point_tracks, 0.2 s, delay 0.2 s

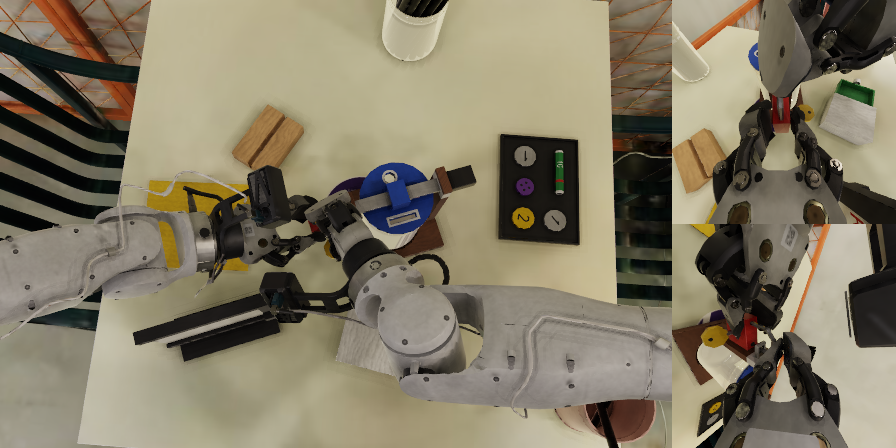R -16 -25 756, -43 -57 70, -28 -66 -70, 0. L -25 0 811, 91 -14 39, 25 94 -23, 24. Camera 915, 0 -23 -97
0: (367.2, 261.8, 0.672)
1: (326.0, 209.6, 0.763)
2: (321.4, 199.0, 0.749)
10: (232.2, 237.0, 0.764)
11: (321.6, 238.9, 0.806)
12: (313.9, 208.9, 0.816)

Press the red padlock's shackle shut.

0: (366.5, 264.7, 0.683)
1: (326.0, 213.6, 0.775)
2: (321.3, 203.2, 0.761)
10: (232.2, 237.1, 0.764)
11: (319.5, 230.7, 0.809)
12: (316.0, 216.9, 0.813)
